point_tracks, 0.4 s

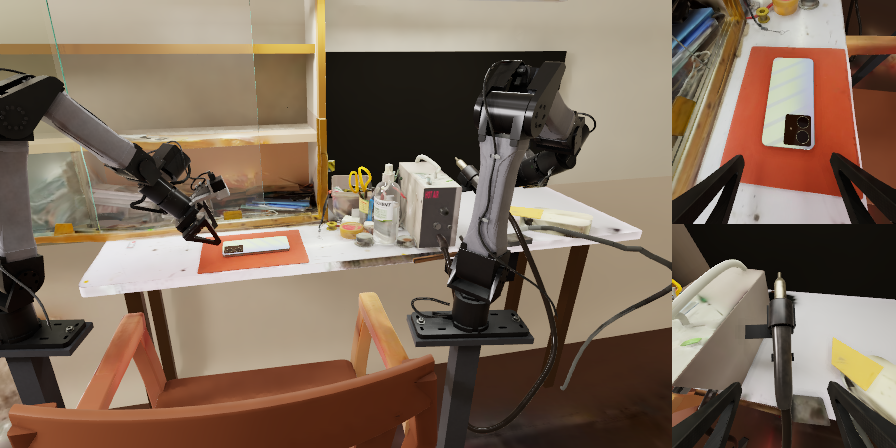R 413 -103 1046, -32 19 93, 93 -13 34, 92. L -296 18 1024, 63 58 51, 31 41 -86, 92. Camera 475, 0 -92 -39
0: (539.2, 167.2, 0.934)
1: (484.0, 184.6, 1.027)
2: (519.8, 180.4, 1.065)
10: (173.4, 201.3, 0.964)
11: (215.8, 241.7, 0.976)
12: (212.9, 222.2, 1.072)

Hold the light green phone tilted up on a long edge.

0: (539.4, 167.4, 0.935)
1: (483.8, 184.3, 1.026)
2: (519.4, 180.1, 1.066)
10: (181.0, 203.4, 0.972)
11: (223.0, 243.1, 0.980)
12: (222.4, 222.4, 1.077)
